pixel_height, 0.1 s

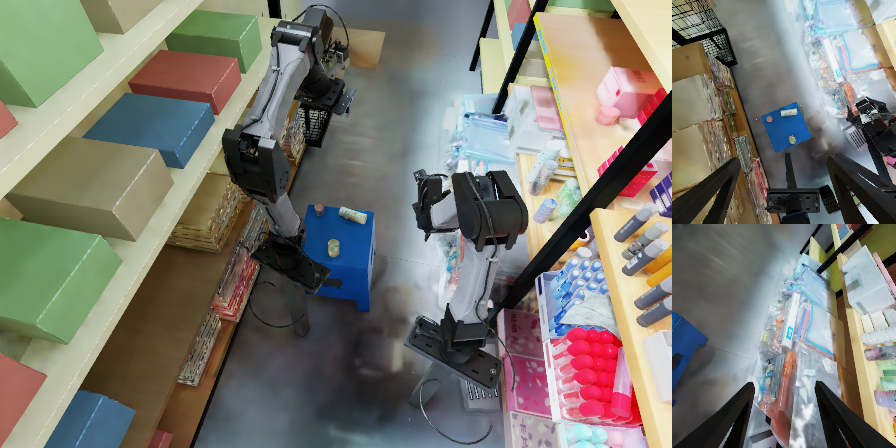R 307 825 716, 39 57 72, 82 -57 0, 65. L -13 537 781, 27 87 42, 86 -2 -52, 92. Camera 1321, 0 79 61, 100 0 0

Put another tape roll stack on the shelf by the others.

R422205471485486497501
